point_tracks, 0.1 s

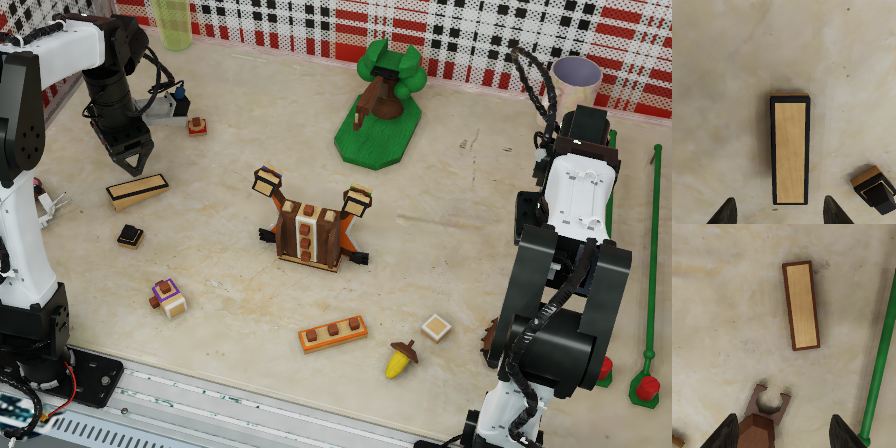R 294 21 1062, 9 34 93, 99 8 -13, 53. L -333 -104 1219, -1 62 79, 53 67 -52, 53. Camera 952, 0 -64 -77
0: (561.4, 207.6, 0.950)
1: (519.1, 236.6, 1.067)
2: (572.4, 240.7, 1.057)
10: (113.1, 104.1, 1.124)
11: (138.3, 173.9, 1.200)
12: (120.5, 145.6, 1.237)

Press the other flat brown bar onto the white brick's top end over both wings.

0: (585.9, 192.2, 0.979)
1: (534.9, 230.3, 1.088)
2: (586.1, 230.2, 1.089)
10: (114.1, 107.4, 1.126)
11: (139.2, 178.1, 1.198)
12: (121.8, 150.1, 1.238)
